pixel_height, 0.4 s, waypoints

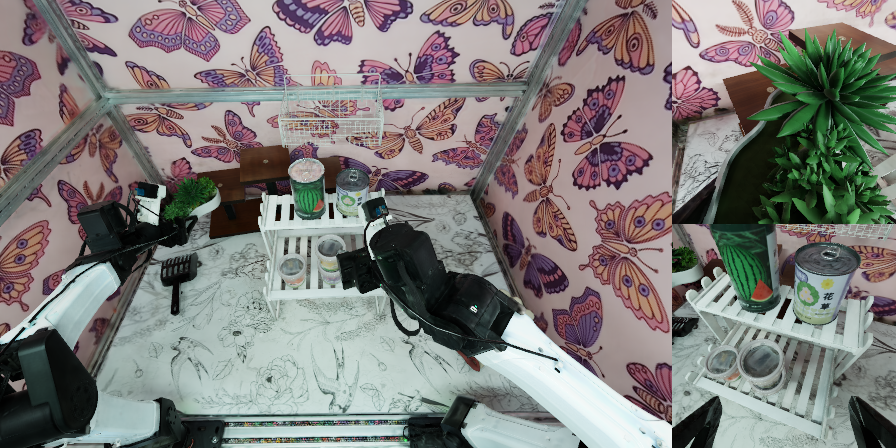R 47 461 323, -34 50 80, 92 0 39, 91. L -404 567 499, 28 39 88, 95 -1 -30, 78. Camera 802, -1 77 64, 100 1 0

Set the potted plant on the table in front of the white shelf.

R363248340500500500501 L191261245501538500491
